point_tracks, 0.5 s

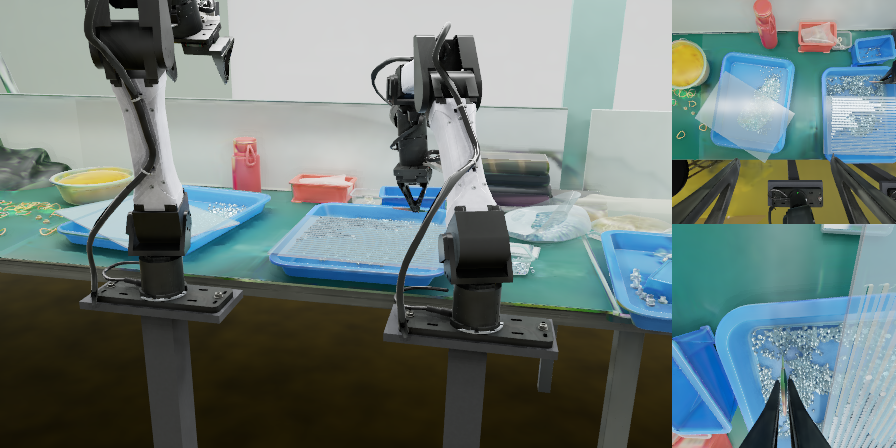R 162 -39 1306, 9 94 33, -29 34 -90, 7. L -243 -264 1137, 10 70 71, 97 8 -22, 92. Camera 418, 0 -95 -30
0: (412.8, 147.1, 1.267)
1: (416.7, 202.9, 1.318)
2: (414.4, 207.0, 1.294)
10: (180.4, 11.8, 1.051)
11: (228.5, 75.9, 1.124)
12: (170.1, 74.0, 1.149)

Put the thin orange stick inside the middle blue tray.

0: (407.4, 164.9, 1.281)
1: (412.2, 220.8, 1.325)
2: (410.0, 224.2, 1.303)
10: (180.4, 11.7, 1.051)
11: (228.6, 75.7, 1.124)
12: (170.1, 73.8, 1.149)
